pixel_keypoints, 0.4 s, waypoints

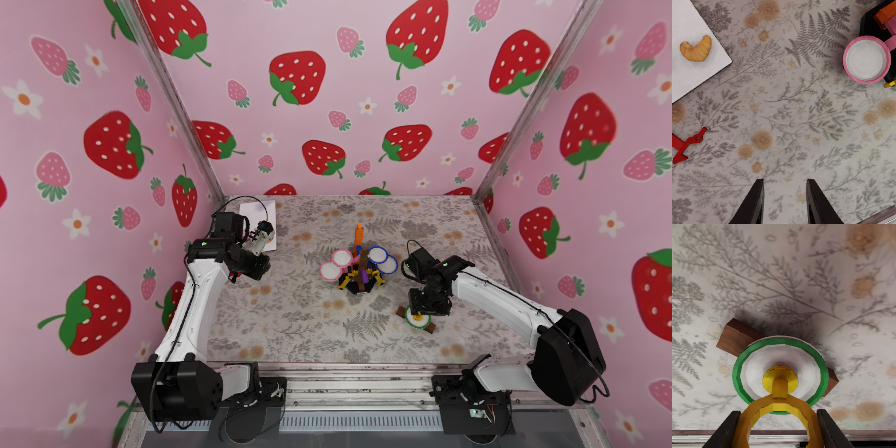R 256 261 816, -1 62 79, 100 3 -1, 49. L -212 119 784, 22 25 94, 90 33 -30, 30. Camera 886, -1 -63 -78

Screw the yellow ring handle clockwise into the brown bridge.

R596607505581626512587636497 L404553500433565502421558498
